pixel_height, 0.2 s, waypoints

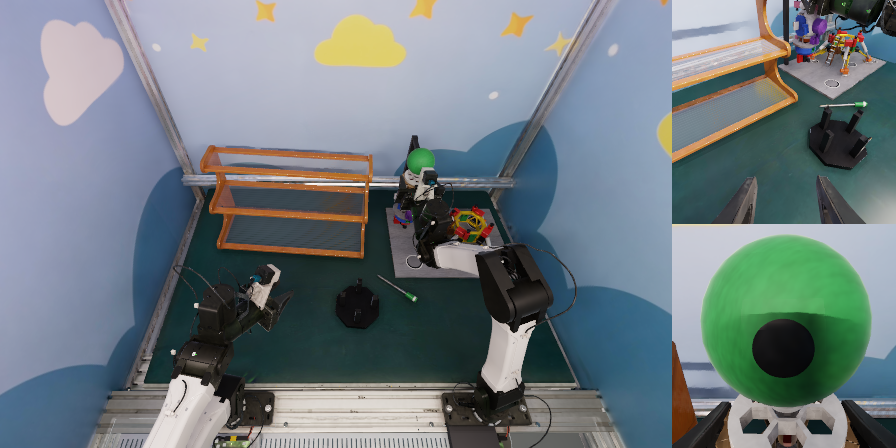R 248 618 686, -2 -14 99, 100 2 2, 78. L -114 684 359, 59 34 74, 78 0 -63, 44. Camera 882, 2 77 64, 100 -2 0

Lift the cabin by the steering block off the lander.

R415183250496500499484 L283289199500500500499
